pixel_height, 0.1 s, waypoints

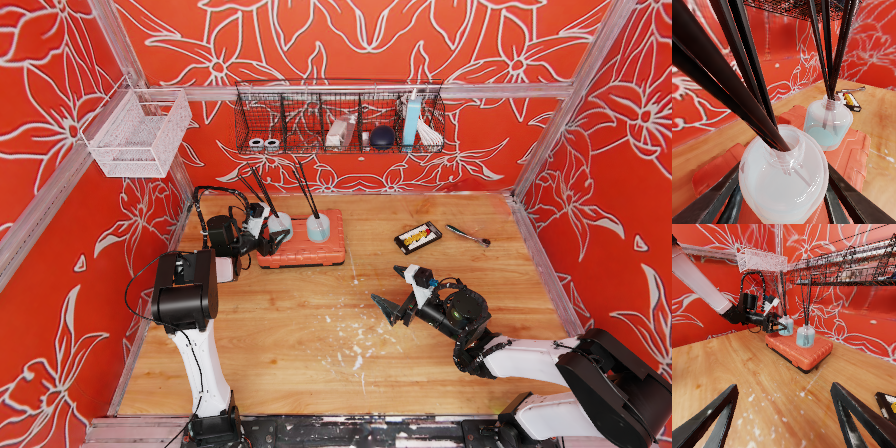R 116 696 411, -78 2 62, 62 0 78, 92. L -169 763 642, 71 18 68, 70 -2 -71, 68. Camera 877, 0 76 65, 100 0 0

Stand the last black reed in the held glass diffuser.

R388283182499500499501 L278229100500500501490
